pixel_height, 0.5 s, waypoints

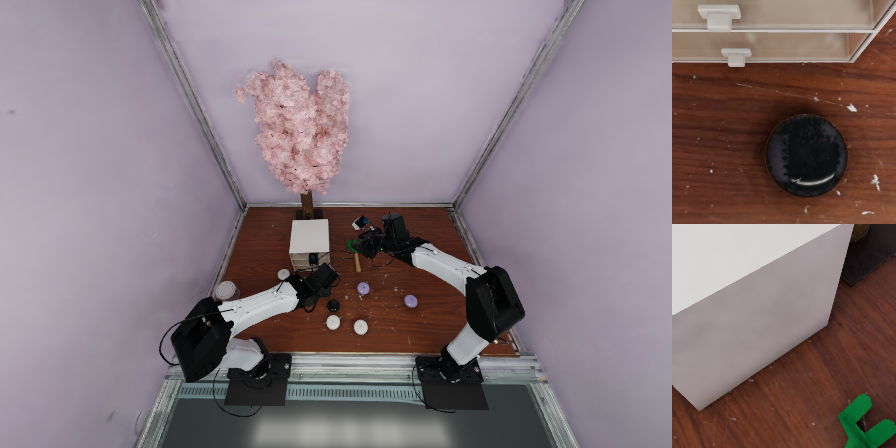R 78 701 501, -68 57 46, 56 0 83, 47. L -80 785 369, 0 82 57, 100 -2 3, 61. Camera 876, -1 77 64, 100 1 0

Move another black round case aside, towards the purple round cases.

R358242175500500500499 L320286061509504504501
